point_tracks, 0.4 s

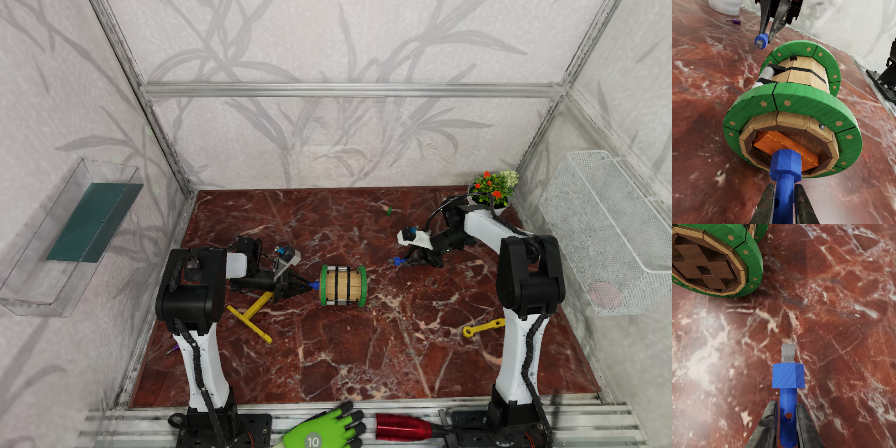R 204 102 982, -71 46 53, -2 -77 64, 12. L -77 167 932, 95 18 26, 13 52 -84, 13. Camera 885, 1 -63 -78
0: (444.4, 241.5, 0.919)
1: (408.4, 264.6, 0.972)
2: (406.7, 255.3, 0.992)
10: (262.9, 279.7, 0.901)
11: (307.8, 289.8, 0.918)
12: (307.0, 281.6, 0.946)

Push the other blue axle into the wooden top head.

0: (444.4, 241.5, 0.919)
1: (408.1, 262.8, 0.976)
2: (407.0, 256.9, 0.989)
10: (261.5, 277.3, 0.899)
11: (306.4, 286.8, 0.921)
12: (305.5, 279.3, 0.946)
